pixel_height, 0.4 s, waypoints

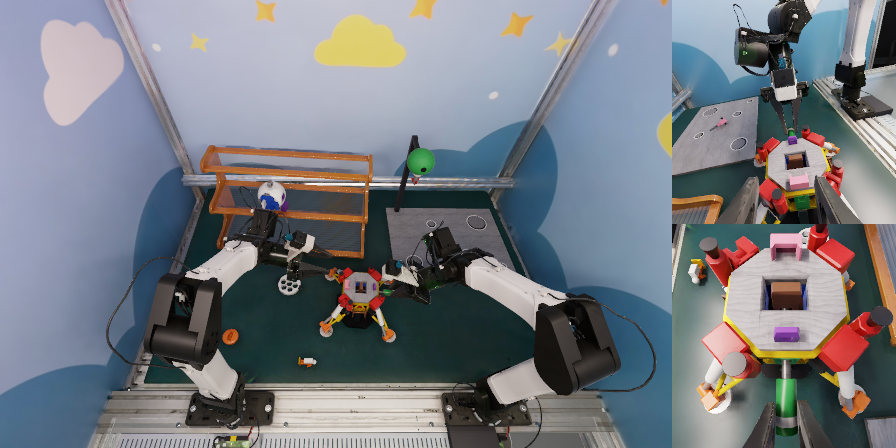R 173 762 399, -67 74 6, 7 -1 100, 15. L -11 662 421, 98 13 -11, -13 13 -98, 42. Camera 882, 2 77 64, 100 -2 0

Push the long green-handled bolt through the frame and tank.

R390290122500500501485 L326263220500500500501
